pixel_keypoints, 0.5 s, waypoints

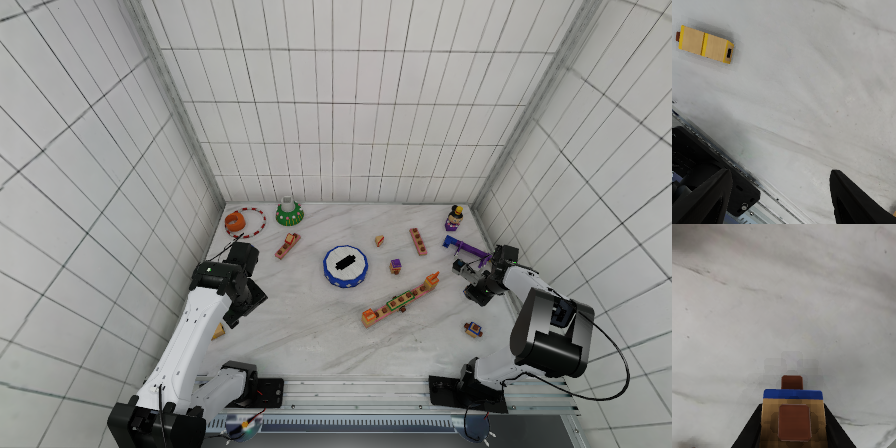R 459 233 916, -3 42 91, 75 -59 30, 31. L -241 228 729, -11 51 85, 69 -57 43, 62. Camera 893, 0 -65 -76

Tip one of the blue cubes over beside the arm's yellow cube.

R653601498621592511626587500 L402608500425609502397644498
